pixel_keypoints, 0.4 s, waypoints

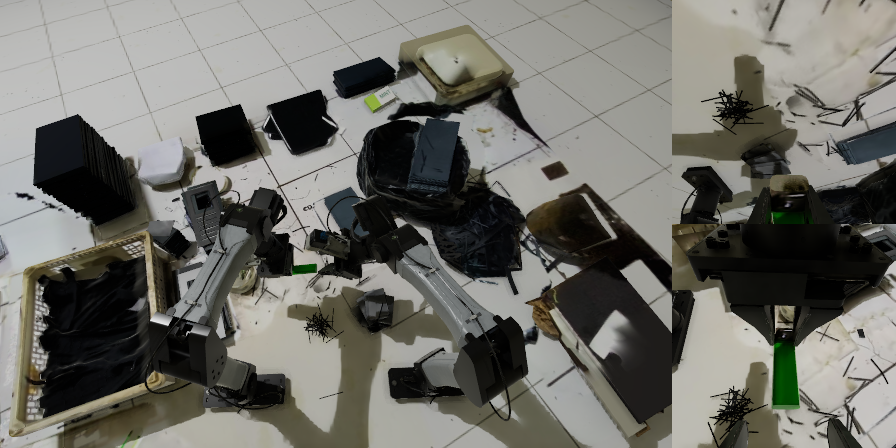R -29 89 828, -76 29 58, 3 -88 47, 49. L -117 111 869, 29 49 82, 5 -86 50, 22. Camera 987, -2 -50 -87

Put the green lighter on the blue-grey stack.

R516545537477586532478542537 L431535500454557498452577502
